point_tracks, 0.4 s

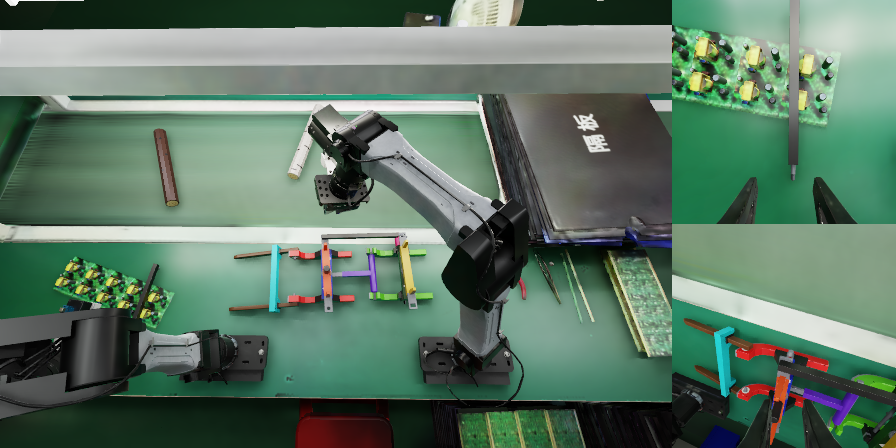R -8 -33 678, -25 44 86, 95 -8 31, 24. L -486 249 650, 3 -5 100, 99 14 -2, 41. Camera 773, -2 -38 -92
0: (347.6, 178.2, 0.574)
1: (322.7, 209.8, 0.671)
2: (341.7, 208.6, 0.685)
10: (52.3, 372.4, 0.530)
11: (120.2, 344.1, 0.649)
12: (91.9, 339.9, 0.650)

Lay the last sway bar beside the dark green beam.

0: (345.0, 179.4, 0.584)
1: (319.8, 209.8, 0.680)
2: (338.6, 209.0, 0.694)
10: (59.7, 371.7, 0.543)
11: (126.9, 341.5, 0.661)
12: (99.3, 337.4, 0.664)
